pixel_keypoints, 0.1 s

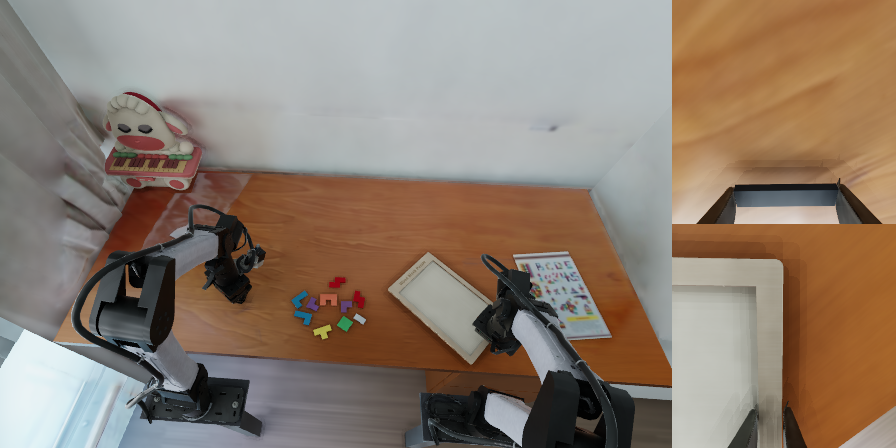R 380 275 870, 16 46 87, 69 58 -44, 14. L -271 182 942, -2 62 79, 76 52 -39, 59. Camera 906, 1 -57 -82

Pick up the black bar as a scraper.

R668644492653653492660662499 L386561488406605497390582490
